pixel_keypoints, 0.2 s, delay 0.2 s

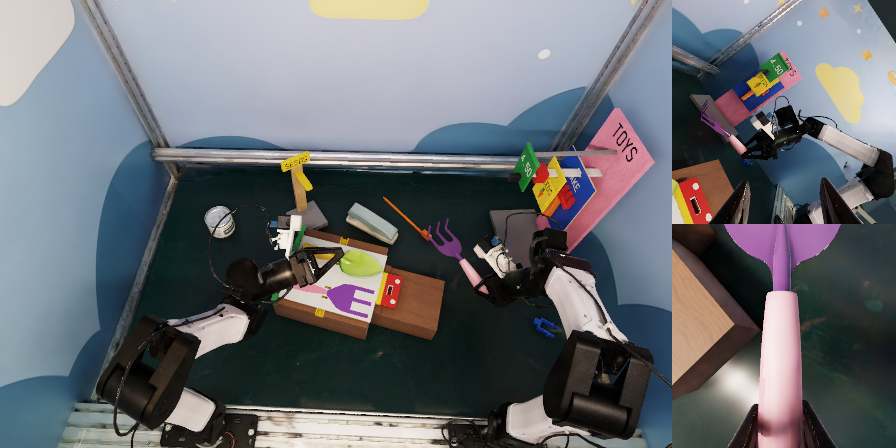R 344 151 935, -40 23 89, 83 -32 46, 26. L 2 60 804, 93 -37 1, 2 1 -100, 51. Camera 963, -1 -56 -83

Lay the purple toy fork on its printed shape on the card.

R655577464595580411600575424 L446576500501546496501542504
